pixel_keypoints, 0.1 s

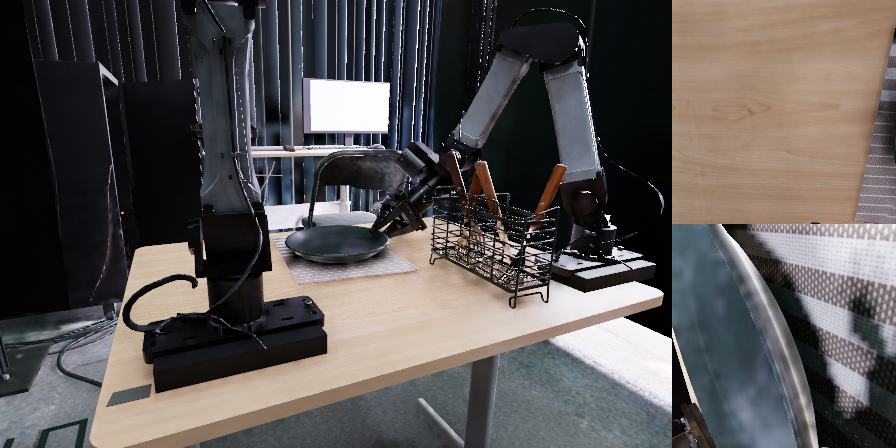R 90 21 813, -76 63 -13, 57 75 34, 24. L -193 -80 668, -7 92 39, 92 -9 38, 25. Camera 249, 0 -97 -24

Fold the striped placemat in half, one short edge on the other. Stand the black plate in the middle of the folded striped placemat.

R584462503537505509549527509 L388326500405431502375433499
